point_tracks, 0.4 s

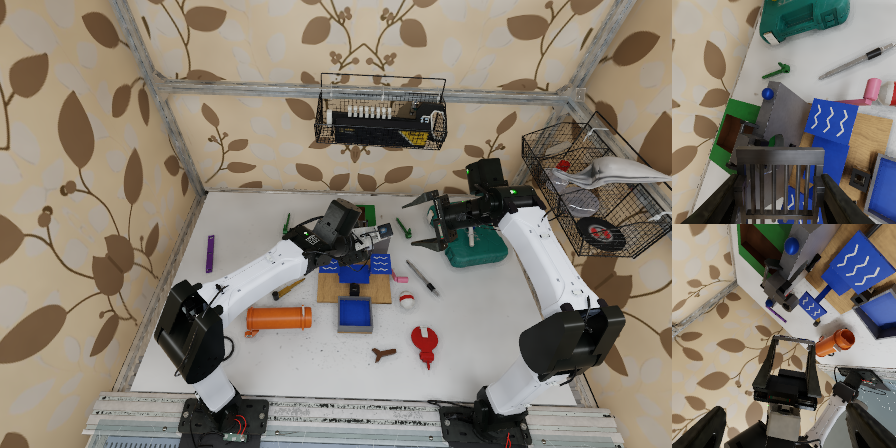R 180 2 758, -79 18 59, 24 97 3, 86. L 63 42 823, 47 -1 88, 27 95 -13, 59. Camera 879, 1 -64 -77
0: (464.0, 214.7, 0.687)
1: (406.8, 202.9, 0.756)
2: (417.4, 246.3, 0.759)
10: (338.6, 243.7, 0.717)
11: (364.7, 255.3, 0.818)
12: (356.1, 225.9, 0.828)

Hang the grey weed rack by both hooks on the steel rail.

0: (461.3, 212.9, 0.693)
1: (405.3, 201.4, 0.764)
2: (415.3, 243.9, 0.767)
10: (357.7, 239.4, 0.693)
11: (385.7, 237.3, 0.788)
12: (382.1, 222.2, 0.787)
